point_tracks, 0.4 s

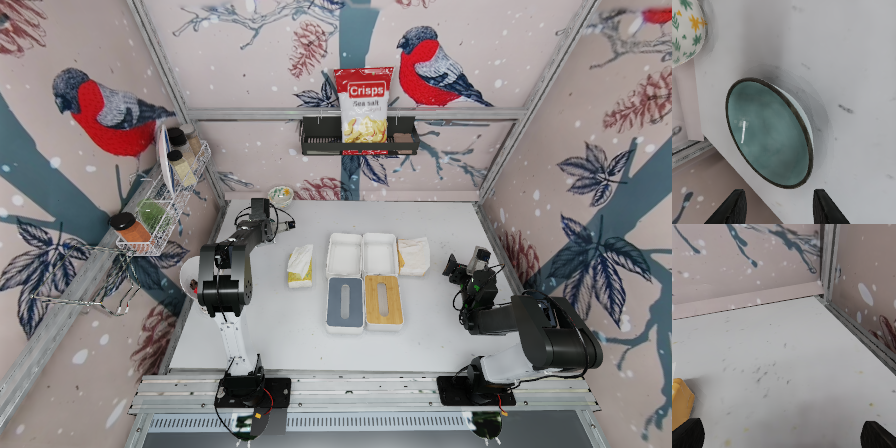R 433 123 908, 24 -58 78, 96 25 -11, 91. L -272 29 1022, -21 6 98, 23 97 -1, 40. Camera 873, 0 -66 -75
0: (470.8, 288.2, 0.815)
1: (449.0, 256.3, 0.915)
2: (482.6, 265.2, 0.902)
10: (261.7, 230.8, 0.905)
11: (265.5, 239.6, 1.022)
12: (261.9, 224.0, 1.022)

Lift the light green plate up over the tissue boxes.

10: (262.1, 233.3, 0.944)
11: (266.6, 244.7, 1.057)
12: (263.2, 229.9, 1.064)
